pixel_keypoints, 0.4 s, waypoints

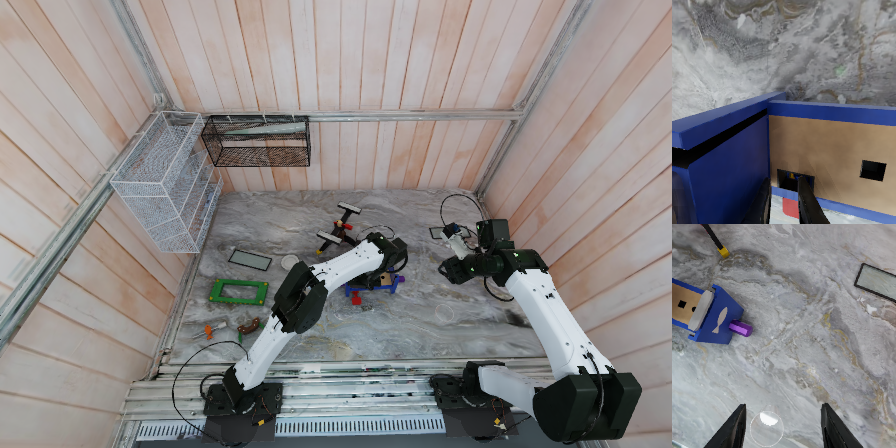R 320 119 798, -22 17 96, 90 -35 27, 52. L 59 190 901, -29 47 84, 96 11 27, 19. Camera 880, 0 -63 -78

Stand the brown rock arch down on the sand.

R642561500601571499623554502 L537563459530582467515581465
